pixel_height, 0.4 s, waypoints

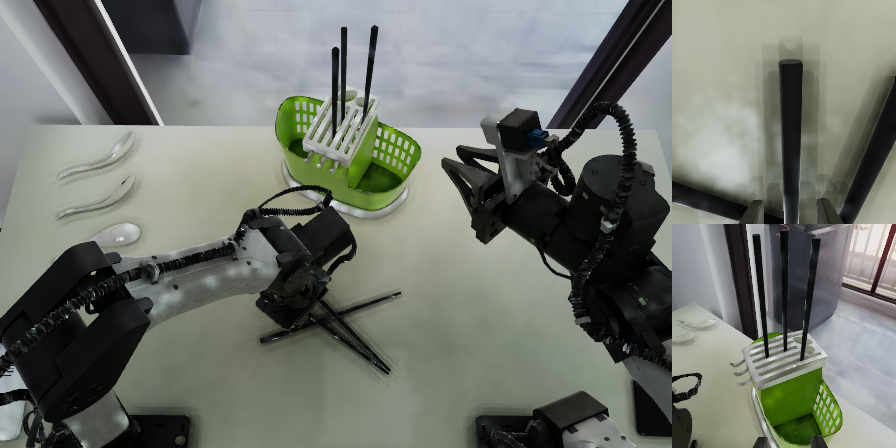R 145 520 314, -62 26 74, 77 -1 64, 21. L -49 818 219, 8 100 -3, 62 -3 79, 28. Camera 840, 1 91 41, 100 -1 0

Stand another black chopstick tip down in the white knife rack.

R458160320500500500499 L300308011498499503501
